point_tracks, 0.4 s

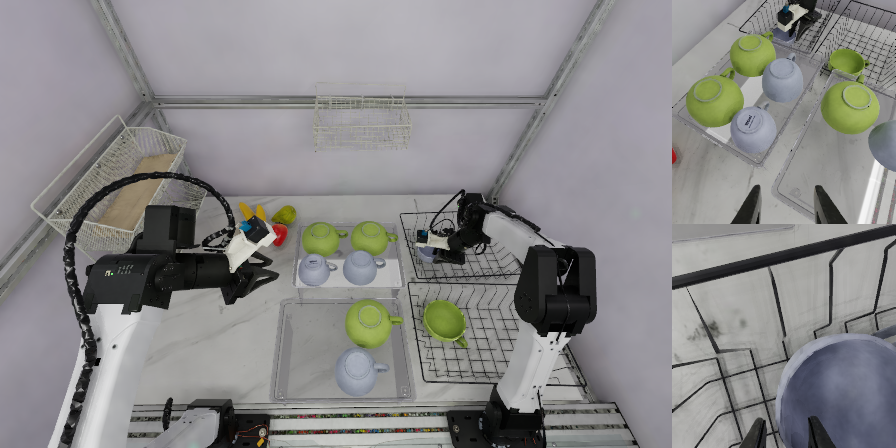R 312 103 881, -31 48 82, 18 -81 55, 27. L -128 87 547, 70 10 71, 48 67 -56, 30. Camera 796, 1 -64 -76
0: (462.5, 240.4, 0.783)
1: (436.5, 264.0, 0.868)
2: (436.3, 250.7, 0.894)
10: (205.6, 270.7, 0.461)
11: (274.1, 279.5, 0.532)
12: (265.0, 259.8, 0.561)

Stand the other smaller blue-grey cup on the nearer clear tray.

0: (458.7, 242.7, 0.791)
1: (432.5, 265.8, 0.875)
2: (432.2, 252.4, 0.901)
10: (205.6, 270.7, 0.462)
11: (274.0, 279.5, 0.533)
12: (264.9, 259.8, 0.561)
